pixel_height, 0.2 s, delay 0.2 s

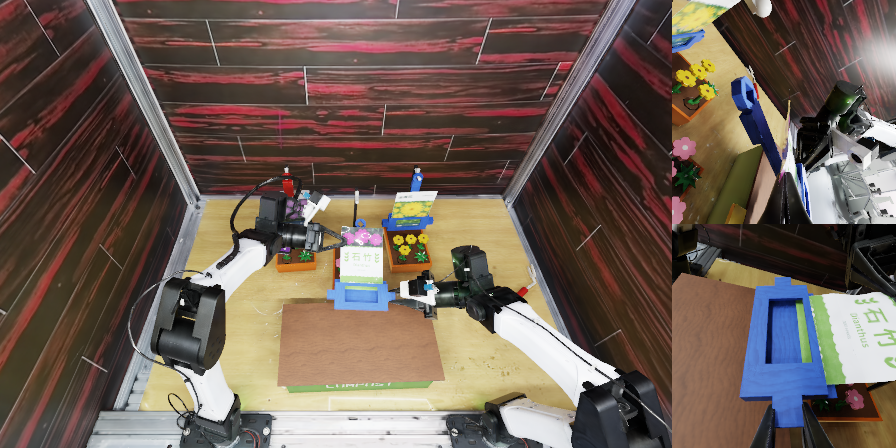R 135 717 362, -90 40 15, 3 -31 95, 20. L 13 662 482, 99 15 -3, 11 -83 -55, 3. Camera 914, 0 78 63, 100 0 0

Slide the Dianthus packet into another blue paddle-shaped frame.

R395297198500500500488 L342242259501499499497
